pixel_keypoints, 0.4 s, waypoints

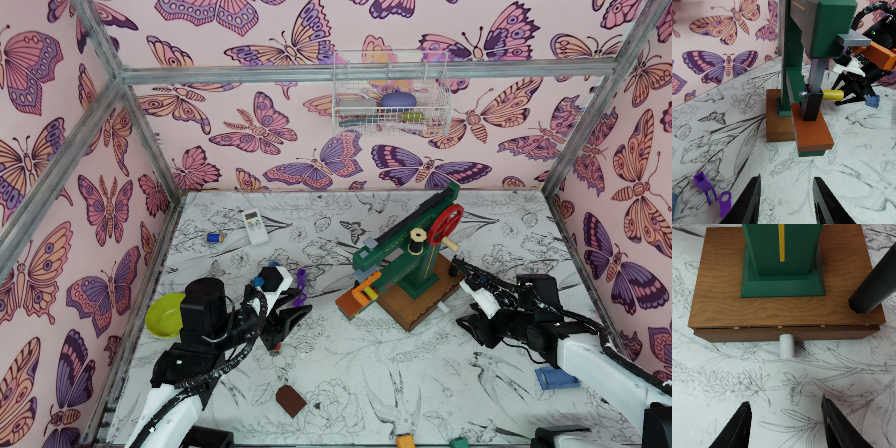R 294 202 863, -43 6 90, 77 -49 40, 49. L -66 144 722, 80 -24 55, 57 61 -56, 38. Camera 880, -2 -64 -77

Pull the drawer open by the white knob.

R677650500623648502640623498 L404650483474630479460597475
